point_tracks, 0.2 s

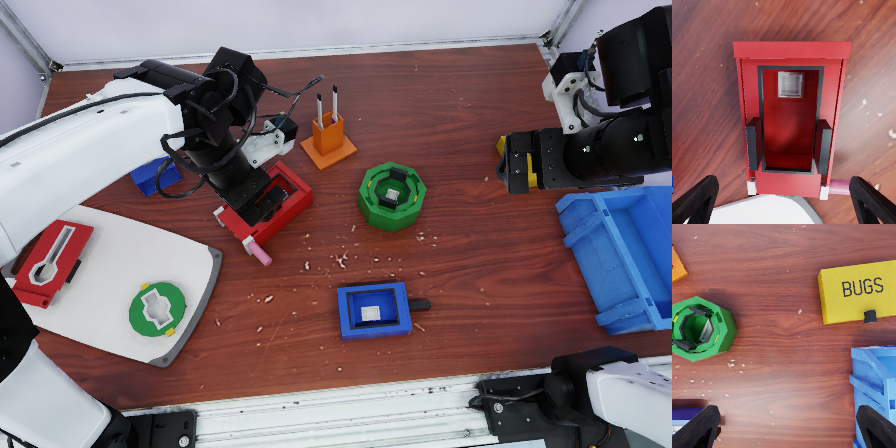R 265 -73 499, -4 0 100, 100 -7 4, 95. L -140 -45 609, 6 31 95, 72 65 -26, 96. Camera 617, 0 -44 -90
0: (611.3, 150.1, 0.379)
1: (497.6, 170.7, 0.496)
2: (584.1, 164.7, 0.501)
10: (221.3, 159.4, 0.495)
11: (271.9, 218.8, 0.594)
12: (223.8, 172.8, 0.624)

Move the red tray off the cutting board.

0: (611.3, 150.0, 0.379)
1: (497.6, 170.8, 0.496)
2: (584.1, 164.8, 0.501)
10: (222.1, 163.3, 0.502)
11: (271.0, 223.0, 0.600)
12: (224.1, 177.0, 0.631)
